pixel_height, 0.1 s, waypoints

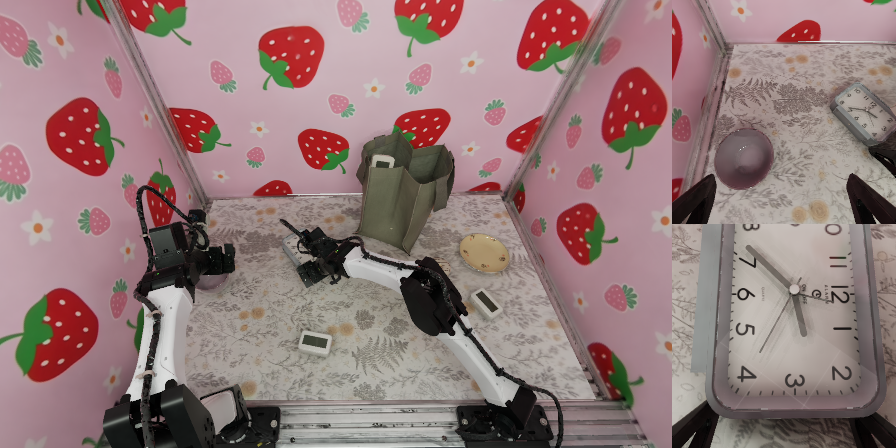R -82 863 555, -32 84 45, 81 -1 59, 95. L -322 656 472, 0 65 76, 100 0 0, 95. Camera 886, -2 76 65, 100 2 0

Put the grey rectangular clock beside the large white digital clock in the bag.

R317265022500500501501 L213252229500500500501
